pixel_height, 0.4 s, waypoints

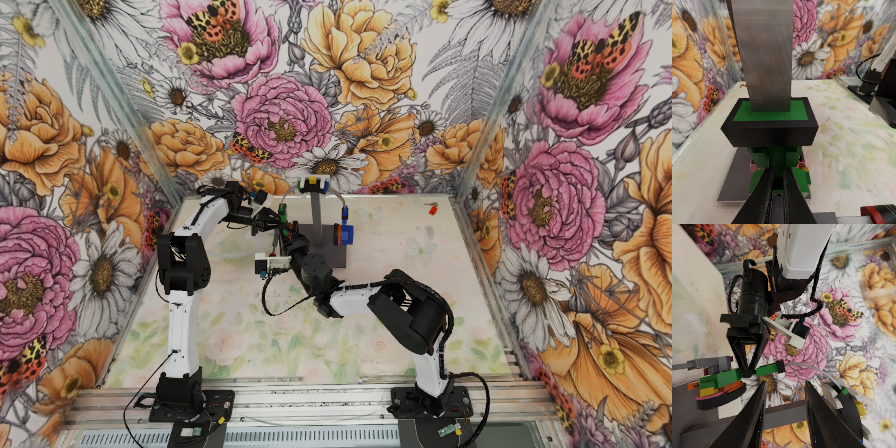R -149 655 514, -53 -12 84, 21 -98 -1, 40. L -170 721 611, 97 23 -4, -4 1 -100, 11. Camera 887, 0 77 64, 100 0 0

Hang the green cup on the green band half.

R283234232500500500501 L283225155497500501489
